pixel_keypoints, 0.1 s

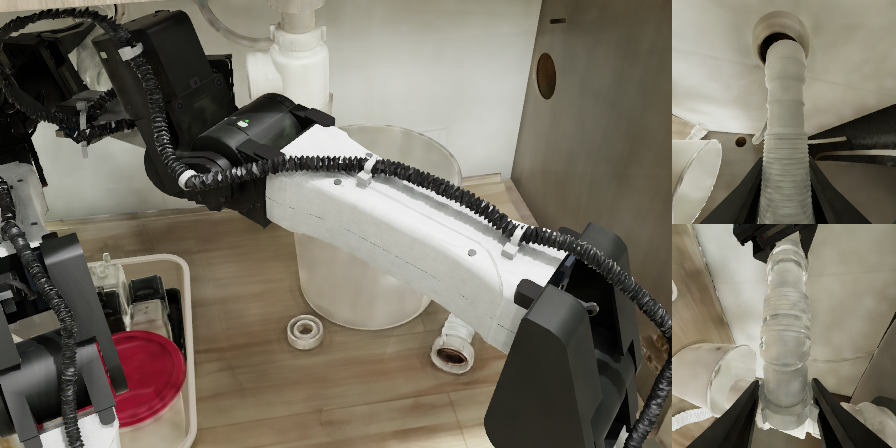R -129 -124 695, -10 -42 90, -1 -91 -42, 52. L -275 -207 833, 48 -66 57, -24 -73 -64, 41. Camera 772, 0 -76 -65

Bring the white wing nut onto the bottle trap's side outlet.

R358355516370325502366274526 L193315514263216530270239498
